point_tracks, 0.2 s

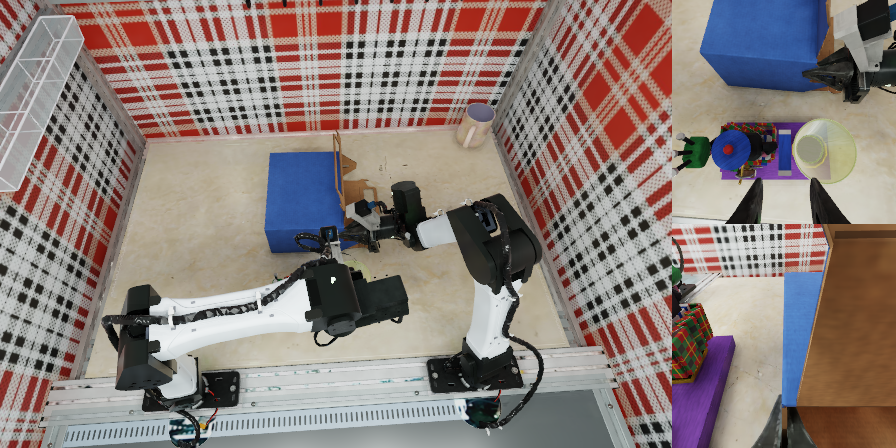R 12 26 898, -97 16 19, -4 -85 52, 2. L -10 104 699, -8 -15 99, 99 -11 6, 35. Camera 874, 0 -52 -86
0: (389.2, 226.7, 0.876)
1: (341.2, 238.4, 0.892)
2: (340.8, 230.6, 0.904)
10: (335.8, 300.3, 0.581)
11: (344.9, 276.4, 0.701)
12: (316.7, 279.8, 0.697)

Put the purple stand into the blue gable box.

0: (389.2, 226.7, 0.876)
1: (341.2, 238.0, 0.893)
2: (340.8, 231.0, 0.903)
10: (334.6, 298.2, 0.612)
11: (343.1, 275.7, 0.732)
12: (315.4, 278.2, 0.728)
